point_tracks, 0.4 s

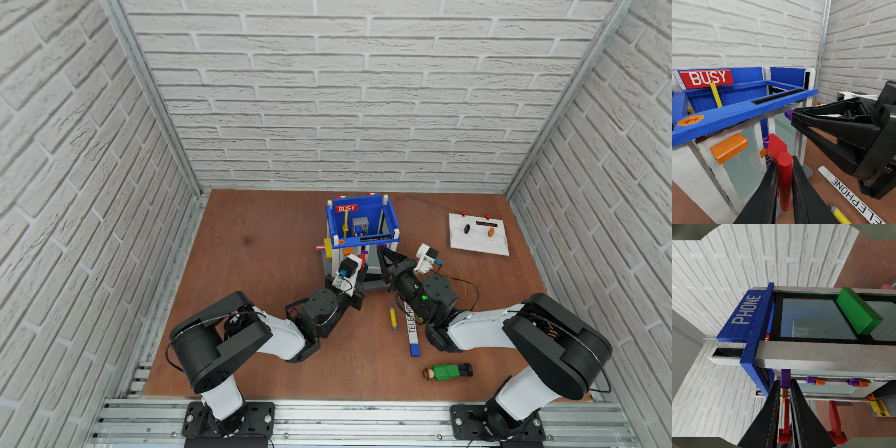R 117 71 836, -52 -68 52, 1 60 80, 9. L 64 111 831, 55 -63 55, 84 43 -34, 11. Camera 897, 1 -62 -78
0: (412.3, 289.6, 0.774)
1: (382.8, 249.1, 0.824)
2: (381.6, 255.1, 0.847)
10: (335.3, 304.9, 0.765)
11: (366.9, 271.4, 0.826)
12: (356.4, 265.5, 0.836)

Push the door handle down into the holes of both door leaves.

0: (412.8, 289.1, 0.774)
1: (382.7, 249.7, 0.827)
2: (381.8, 253.9, 0.843)
10: (335.3, 304.9, 0.765)
11: (365.0, 270.4, 0.828)
12: (358.2, 266.5, 0.835)
